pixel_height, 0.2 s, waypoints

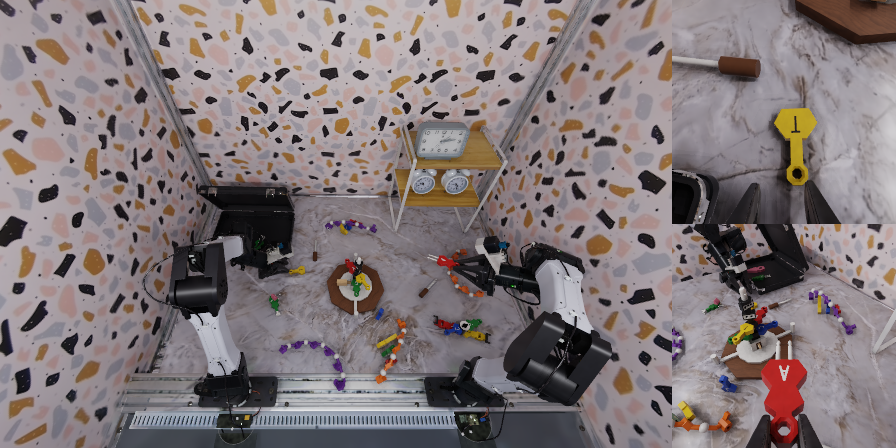R 344 641 386, -81 37 45, 50 5 86, 15. L -160 848 502, 70 70 17, 19 6 -98, 30. Camera 879, 2 77 64, 100 -2 0

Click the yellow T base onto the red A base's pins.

R459267238500500500485 L288270016498501501500
